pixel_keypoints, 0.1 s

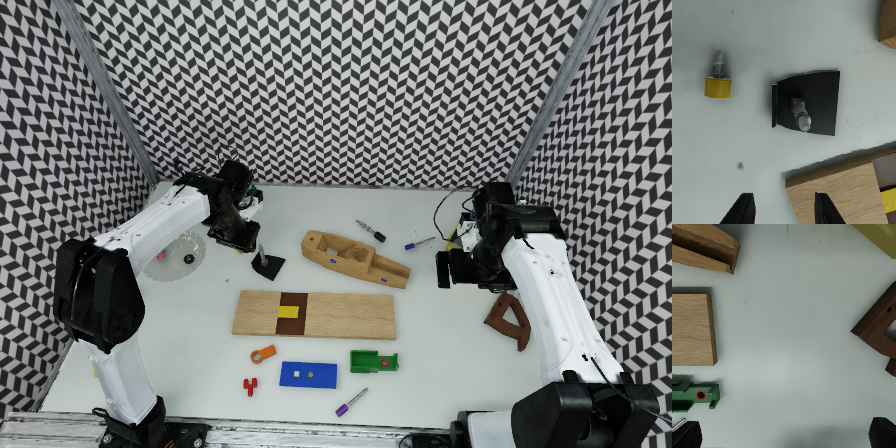R 257 116 703, 0 48 88, 100 3 -2, 94. L -221 52 854, 6 46 88, 94 28 -21, 35. Camera 817, 1 -65 -76

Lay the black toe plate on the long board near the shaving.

R651551500 L399498514423534515407525513
